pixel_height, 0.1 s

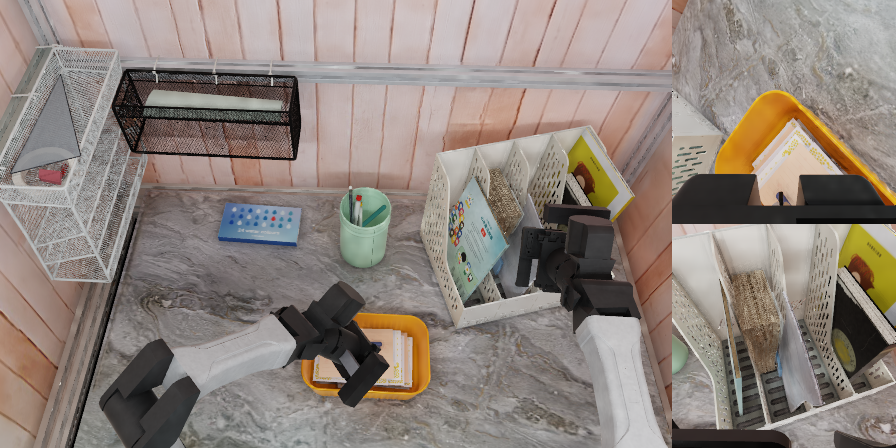R 361 895 519, 6 65 76, 100 0 -8, 74. L 61 1040 437, 66 75 -1, -62 54 -56, 3. Camera 1134, 0 82 57, 100 0 0

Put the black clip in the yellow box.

R544272239500500500500 L367361047500501505497
